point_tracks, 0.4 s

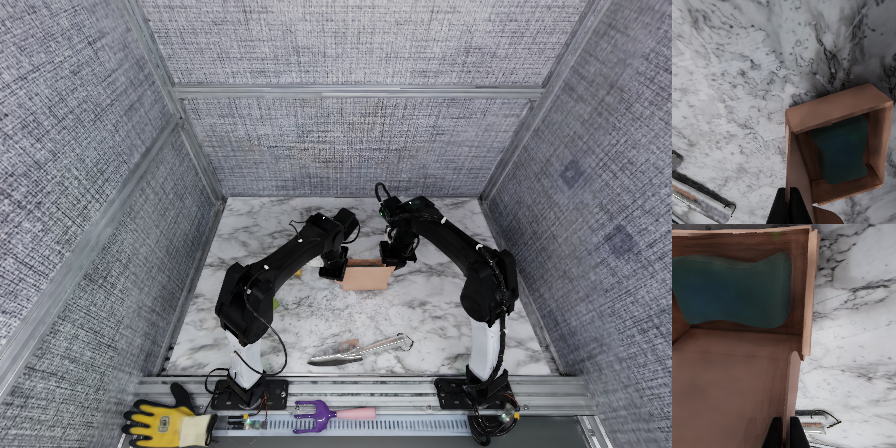R 165 139 863, -17 73 67, 99 11 13, 5. L 7 153 850, 16 59 79, 24 -80 55, 2. Camera 881, 0 -64 -77
0: (402.0, 242.6, 0.783)
1: (385.4, 268.6, 0.862)
2: (393.3, 269.3, 0.865)
10: (331.7, 254.6, 0.755)
11: (339.2, 271.0, 0.856)
12: (337.4, 277.6, 0.844)

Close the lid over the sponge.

0: (402.2, 242.2, 0.782)
1: (385.7, 268.2, 0.861)
2: (392.9, 268.8, 0.864)
10: (331.8, 253.4, 0.758)
11: (340.9, 270.5, 0.858)
12: (337.5, 276.1, 0.848)
